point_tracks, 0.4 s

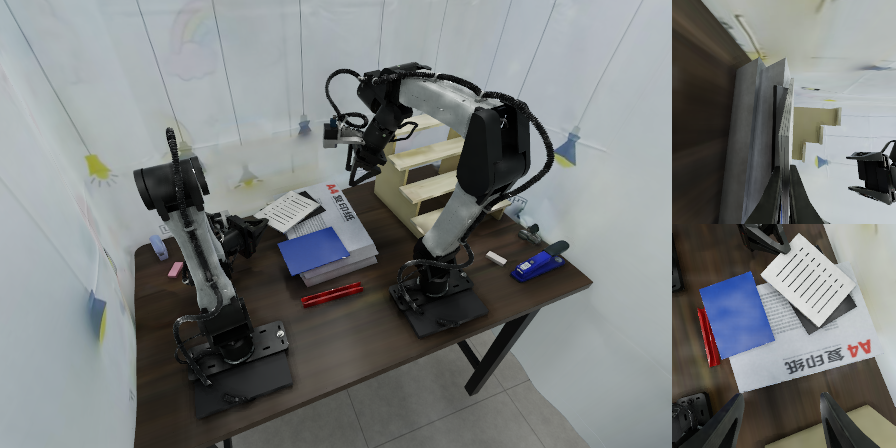R 37 -119 793, -48 67 56, -9 -68 73, 60. L -190 -3 875, 61 -44 66, 6 -80 -60, 6. Camera 678, -1 -73 -68
0: (379.5, 132.4, 0.725)
1: (353.8, 183.9, 0.764)
2: (349.7, 164.9, 0.822)
10: (226.5, 245.0, 0.795)
11: (263.7, 218.8, 0.867)
12: (264.4, 226.9, 0.882)

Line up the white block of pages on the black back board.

0: (379.5, 132.4, 0.725)
1: (353.8, 183.8, 0.764)
2: (349.7, 164.8, 0.822)
10: (226.8, 244.1, 0.796)
11: (263.1, 218.7, 0.871)
12: (263.6, 224.9, 0.883)
